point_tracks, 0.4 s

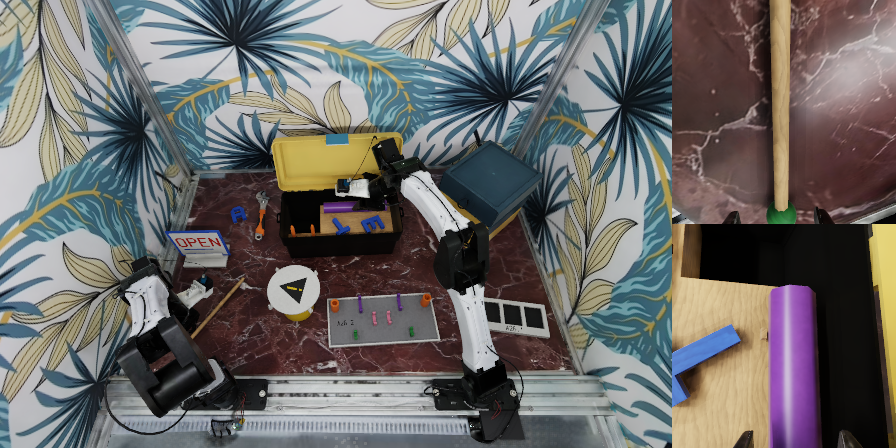R 57 -66 1040, -55 27 79, -4 -95 30, 40. L -384 263 923, 2 59 81, 84 42 -33, 33. Camera 974, -2 -56 -83
0: (382.8, 186.8, 0.946)
1: (356.3, 211.1, 1.031)
2: (355.1, 191.7, 1.049)
10: (168.9, 307.1, 0.827)
11: (194.5, 331.3, 0.915)
12: (179.8, 320.6, 0.932)

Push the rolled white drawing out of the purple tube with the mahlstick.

0: (382.9, 186.8, 0.946)
1: (356.3, 210.9, 1.032)
2: (355.1, 191.8, 1.049)
10: (176.3, 300.0, 0.836)
11: (201.0, 324.8, 0.924)
12: (186.3, 314.1, 0.942)
